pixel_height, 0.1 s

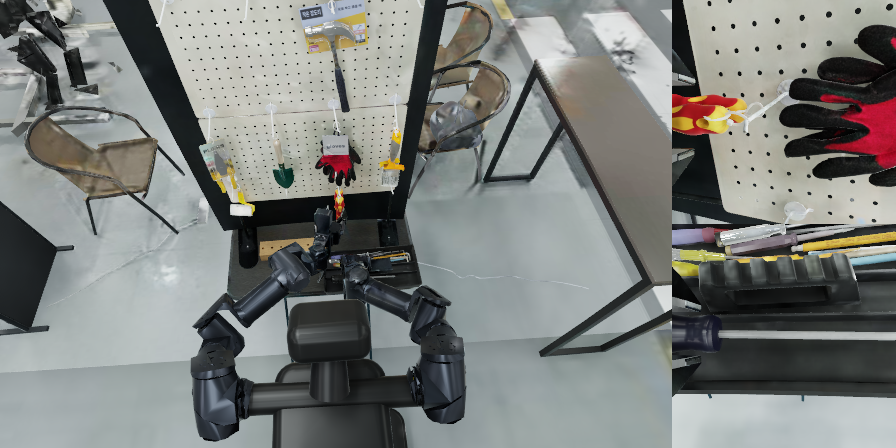R 26 1386 662, -2 98 21, 6 21 -98, 33. L -33 1099 763, 24 23 94, 97 -2 -24, 48. Camera 1448, -2 84 55, 100 3 0

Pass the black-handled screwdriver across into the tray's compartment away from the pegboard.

R353278055500500500467 L336212344500500503501
